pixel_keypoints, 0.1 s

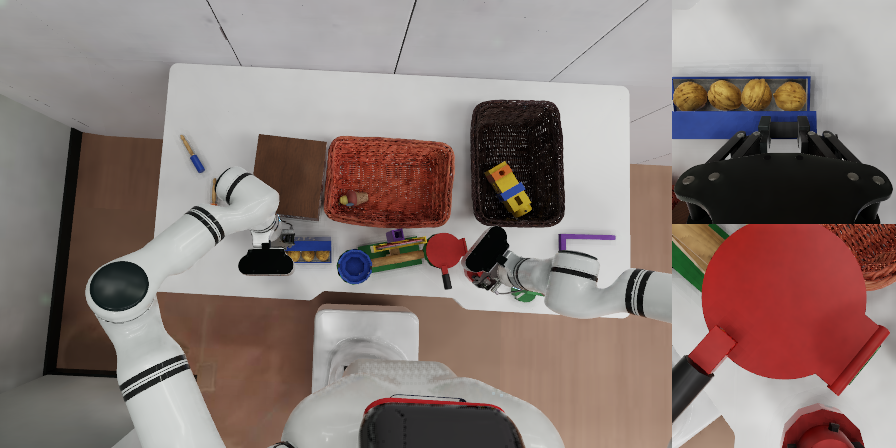R 341 105 866, 0 8 100, 62 -78 6, 48. L -134 49 874, 1 29 96, -100 0 1, 22. Camera 955, -1 -8 -100

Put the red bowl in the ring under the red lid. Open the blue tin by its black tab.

R671572500645575502650562498 L435501505440530500449529501
